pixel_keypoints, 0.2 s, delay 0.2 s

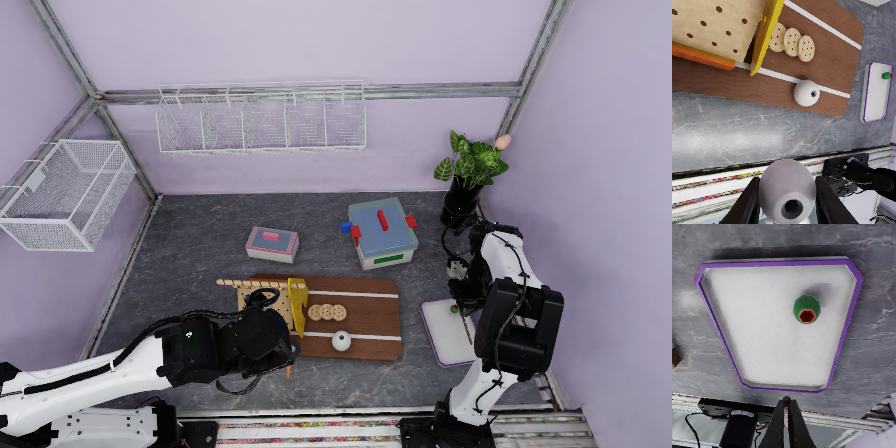R 317 219 851, -5 80 60, 99 -5 14, 5. L -98 259 700, 42 28 86, 86 -42 -29, 37. Camera 881, -1 -64 -77

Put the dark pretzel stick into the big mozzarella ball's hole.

R631590434602630456607627461 L415694500456687508448691492
